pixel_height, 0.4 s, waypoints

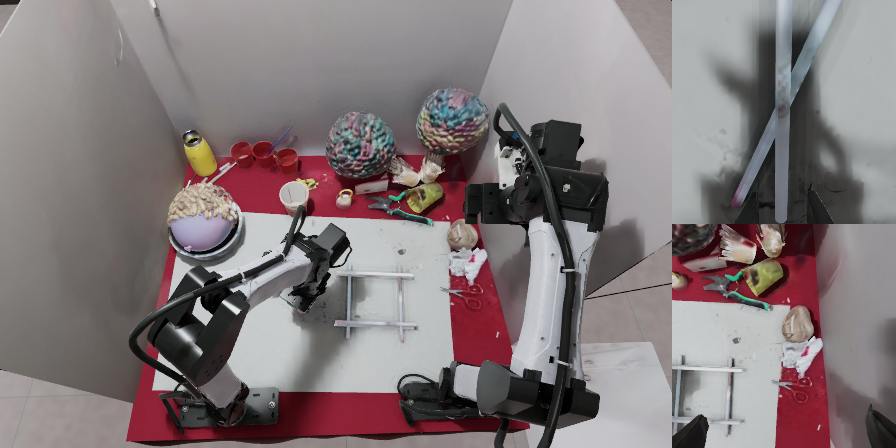R 273 625 385, 0 88 48, 100 0 0, 92. L -81 904 319, -12 99 7, 54 0 84, 26. Camera 931, -1 87 49, 100 1 0

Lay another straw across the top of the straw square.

R494207307500500500501 L305298023498502499499
